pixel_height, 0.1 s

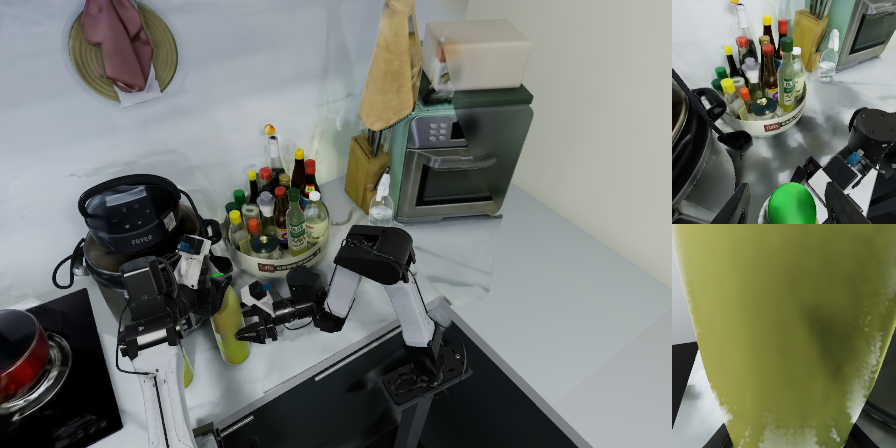R -227 858 577, -96 10 -27, -27 0 96, 55. L -236 685 576, 34 39 86, 93 0 -37, 53. Camera 973, 0 68 73, 100 0 0

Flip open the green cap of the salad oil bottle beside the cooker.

R233326116500500500459 L216277288500500500494
